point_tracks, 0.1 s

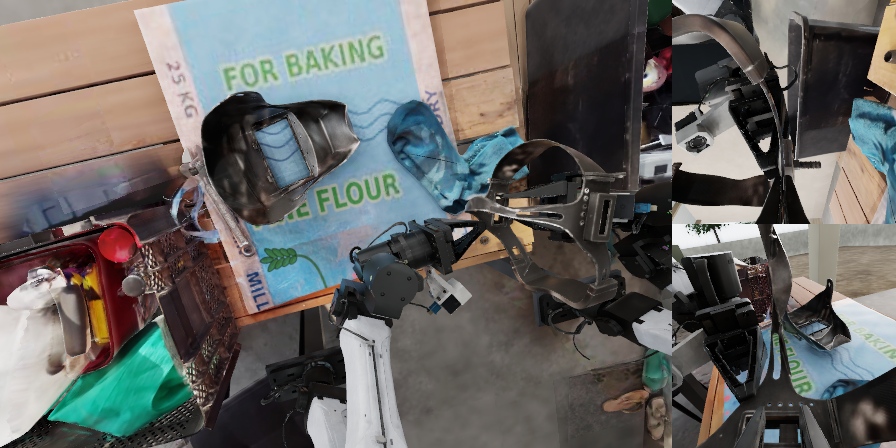R 261 -27 473, -100 -3 7, 3 -100 -3, 26. L 218 5 486, 94 -33 7, -14 -19 97, 3. Camera 623, 10 18 -98
0: (593.6, 208.2, 0.464)
1: (508.6, 221.2, 0.473)
2: (510.1, 190.6, 0.472)
10: (405.4, 253.8, 0.478)
11: (472.7, 226.0, 0.498)
12: (481.4, 229.0, 0.475)

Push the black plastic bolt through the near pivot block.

0: (625.0, 210.7, 0.449)
1: (537.1, 225.1, 0.457)
2: (537.4, 190.9, 0.460)
10: (405.5, 253.7, 0.478)
11: (473.5, 226.1, 0.496)
12: (480.9, 228.7, 0.476)
